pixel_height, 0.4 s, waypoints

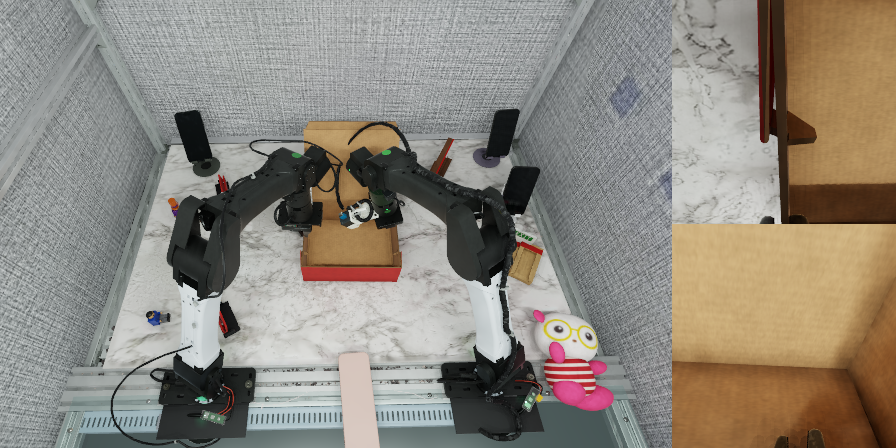R 134 783 522, 21 97 14, -17 -10 98, 6. L -83 773 482, 1 100 -1, 100 -1 -4, 7. Camera 856, 0 84 55, 100 0 0

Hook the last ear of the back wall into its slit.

R388221073499504501494 L303232084500499502493
